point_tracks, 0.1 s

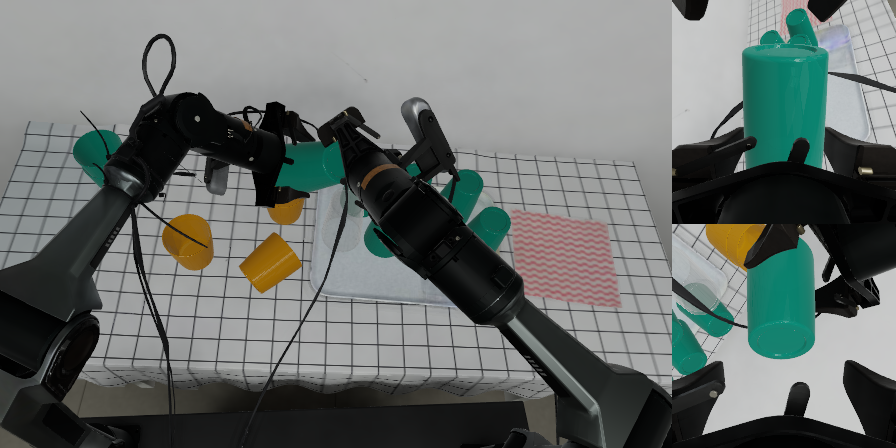R 27 -88 602, -21 -40 89, -51 -73 -45, 99. L -51 -86 688, 57 13 81, -10 99 -10, 78. Camera 838, 8 -45 -89
0: (383.8, 187.1, 0.495)
1: (377.7, 191.8, 0.629)
2: (333.0, 119.3, 0.575)
10: (243.1, 145.4, 0.591)
11: (298.6, 199.1, 0.683)
12: (305.3, 135.5, 0.693)

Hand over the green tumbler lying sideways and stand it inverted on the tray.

0: (383.6, 187.2, 0.495)
1: (377.6, 192.0, 0.629)
2: (332.8, 119.5, 0.576)
10: (243.0, 145.8, 0.594)
11: (299.0, 185.0, 0.690)
12: (302.7, 148.3, 0.694)
